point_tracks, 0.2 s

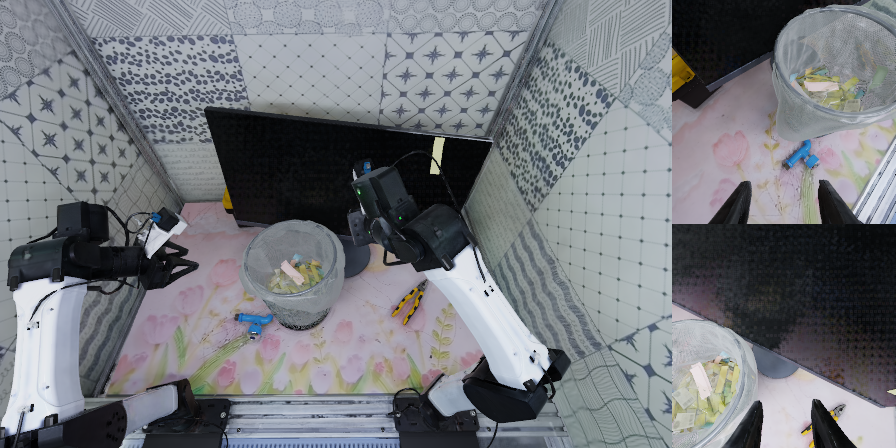R 63 -17 626, -16 -18 97, 95 -28 11, 34. L -323 77 646, 55 6 83, 67 56 -49, 45. Camera 888, -2 -63 -77
0: (384.4, 226.6, 0.510)
1: (354.0, 219.4, 0.623)
2: (378.1, 212.2, 0.629)
10: (122.6, 262.2, 0.547)
11: (192.9, 269.2, 0.630)
12: (180.1, 250.4, 0.662)

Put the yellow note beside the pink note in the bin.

0: (399.8, 219.2, 0.500)
1: (369.8, 204.6, 0.613)
2: (395.4, 199.7, 0.615)
10: (122.6, 262.0, 0.547)
11: (192.8, 269.1, 0.630)
12: (180.1, 250.4, 0.662)
